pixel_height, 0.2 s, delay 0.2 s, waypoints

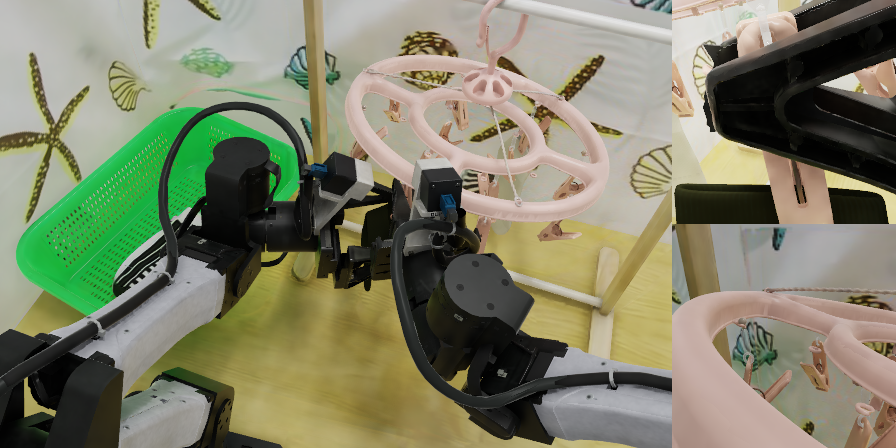R 80 488 448, -14 -10 99, 99 2 14, 13. L 73 551 448, 99 8 8, 7 11 -99, 79. Camera 780, 1 77 63, 100 -1 0

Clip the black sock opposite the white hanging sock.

R406189292500500500528 L394226229500500500494
